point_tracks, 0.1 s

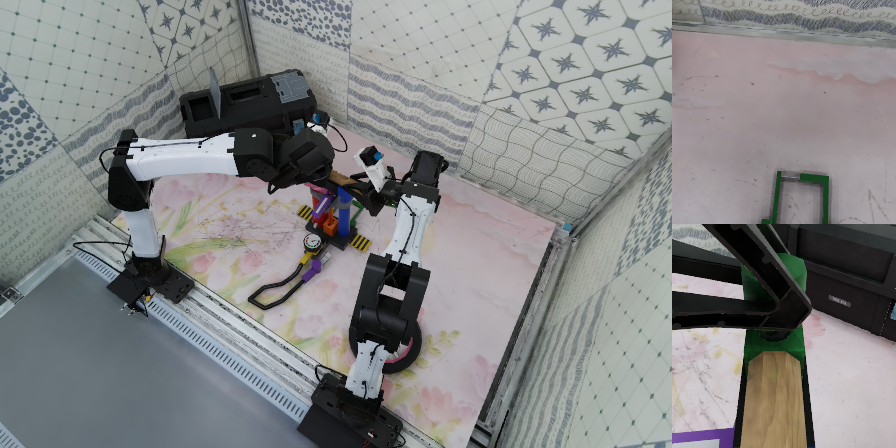R 37 -93 916, -79 -26 55, 55 -69 47, 24. L -29 -147 910, 40 -28 87, 88 39 -28, 26. Camera 964, 0 -55 -84
0: (397.2, 195.2, 0.850)
1: (346.7, 190.0, 0.905)
2: (356.8, 177.7, 0.926)
10: (298.5, 168.1, 0.805)
11: (332.2, 163.6, 0.903)
12: (314.9, 156.8, 0.916)

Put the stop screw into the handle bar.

0: (397.2, 195.1, 0.849)
1: (349.4, 186.5, 0.911)
2: (354.0, 180.9, 0.920)
10: (299.3, 170.4, 0.810)
11: (327.3, 163.9, 0.913)
12: (319.8, 160.9, 0.918)
